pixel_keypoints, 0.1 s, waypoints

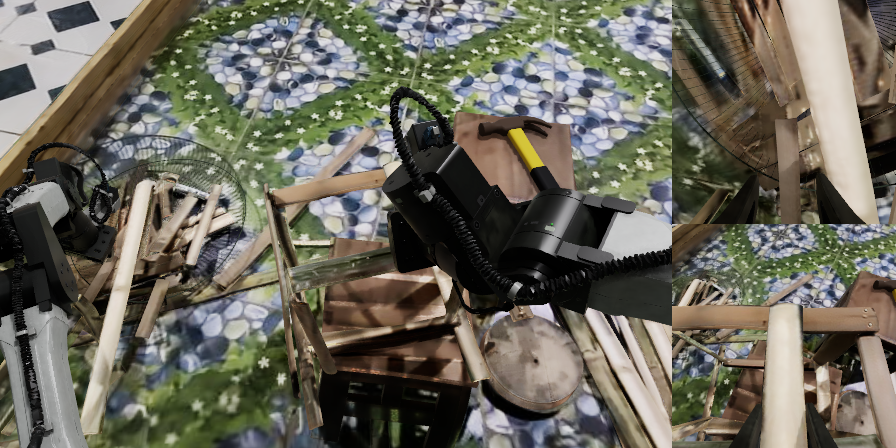R 93 -8 602, -17 -21 96, 97 -20 12, 29. L -475 59 1014, -8 41 91, 97 25 -3, 41. Camera 961, 0 -59 -80

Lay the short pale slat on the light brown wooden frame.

R613536510557504509591493508 L242539520275584512249575512
